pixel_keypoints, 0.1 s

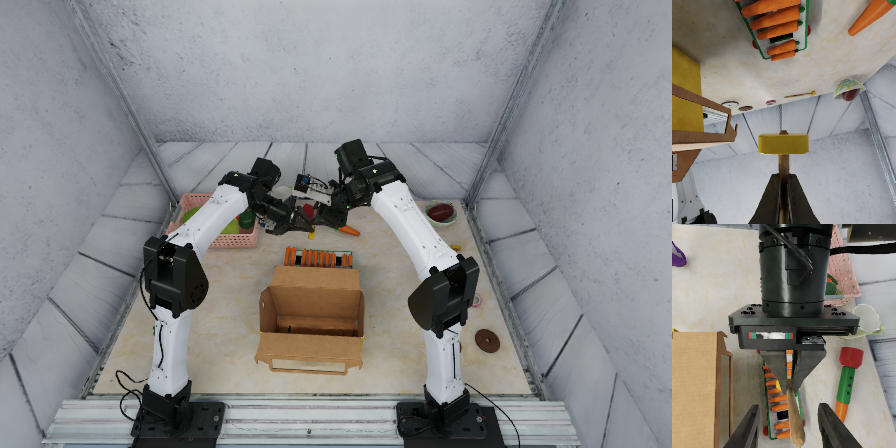R -51 -23 794, -65 30 70, 15 -85 51, 41. L -71 10 864, 79 42 45, 16 -84 51, 7. Camera 875, 1 -66 -75

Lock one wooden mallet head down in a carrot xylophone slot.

R511462506478496513481475500 L436477498475501495473510500
